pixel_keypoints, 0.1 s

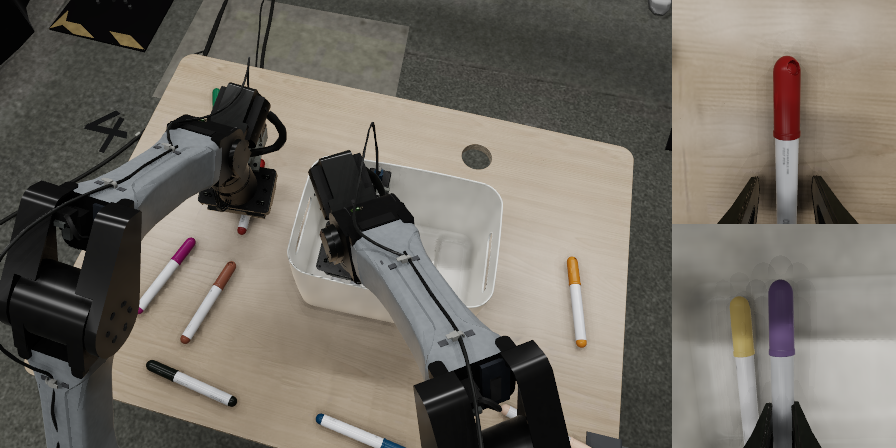R 34 53 825, 4 18 98, 97 22 -8, 14. L -135 -33 908, 4 23 97, 98 16 -8, 39. Camera 807, 0 -46 -89

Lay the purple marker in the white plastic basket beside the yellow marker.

R520547520513564516532571516 L398435501434475500394465501
